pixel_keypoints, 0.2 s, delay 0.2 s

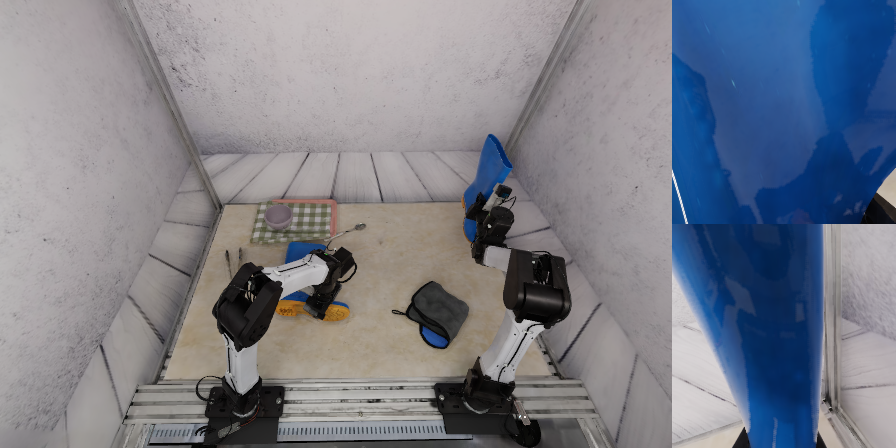R 499 -90 951, 25 -74 62, 96 28 -6, 26. L -45 261 905, -9 63 77, 48 -65 59, 77. Camera 886, 0 -67 -75

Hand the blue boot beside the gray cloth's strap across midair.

R644513536639474535644477537 L488594488492606482480633499
